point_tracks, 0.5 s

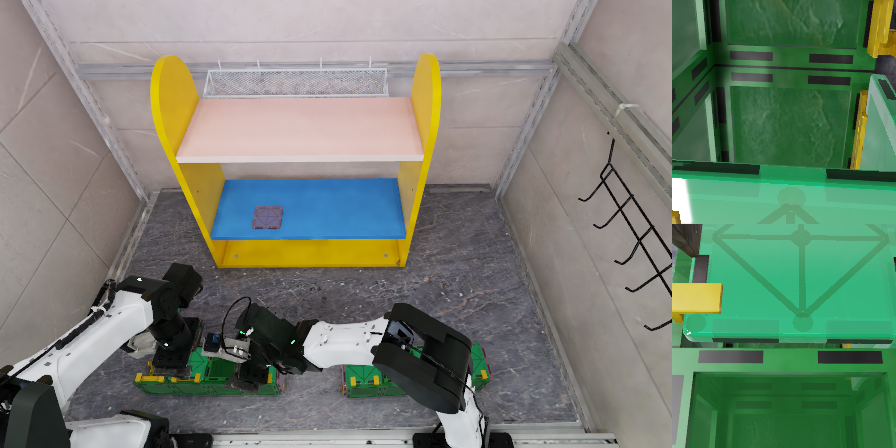R -223 305 804, -74 43 52, 1 -77 64, 81. L -312 290 795, 1 71 71, 1 -71 71, 70. Camera 888, -1 -64 -77
0: (268.1, 351.4, 0.741)
1: (228.0, 390.0, 0.772)
2: (236.6, 342.6, 0.836)
10: (171.3, 331.8, 0.710)
11: (195.3, 340.5, 0.827)
12: (183.2, 381.4, 0.763)

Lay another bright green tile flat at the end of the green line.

0: (272.4, 357.7, 0.750)
1: (236.9, 395.6, 0.785)
2: (243.4, 354.9, 0.844)
10: (175.2, 318.7, 0.723)
11: (199.1, 324.3, 0.842)
12: (190.8, 359.6, 0.793)
